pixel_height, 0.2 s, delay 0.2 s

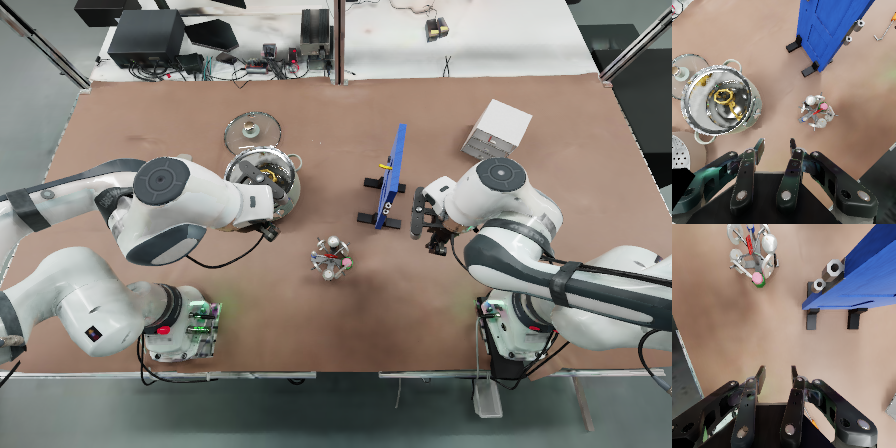R 261 723 225, 0 100 0, 17 0 98, 41. L -179 645 236, 16 97 19, 75 1 -66, 43. Camera 935, -1 94 35, 100 1 0

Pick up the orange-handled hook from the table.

R435232205495514499499 L268225290500500500501
